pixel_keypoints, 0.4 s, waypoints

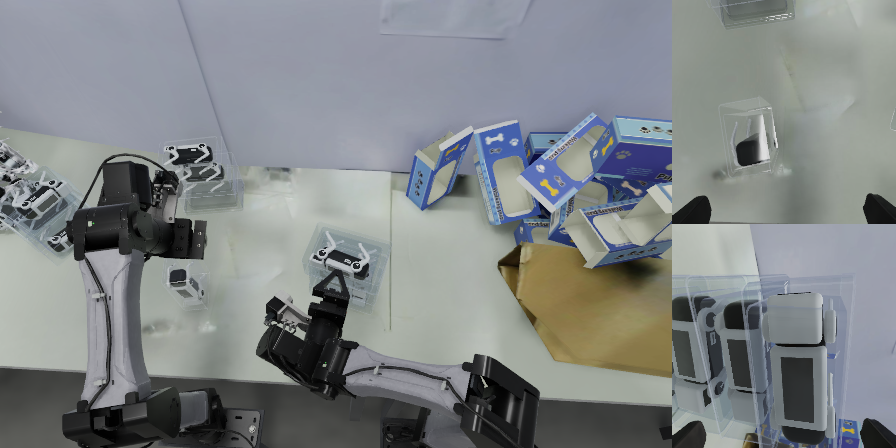R -4 132 821, 21 -67 72, 11 -71 -69, 91. L -296 31 772, 1 10 99, 100 4 -2, 91. Camera 960, -1 -55 -84

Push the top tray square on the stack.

R475679480492635487500577489 L315517500374526500314523500
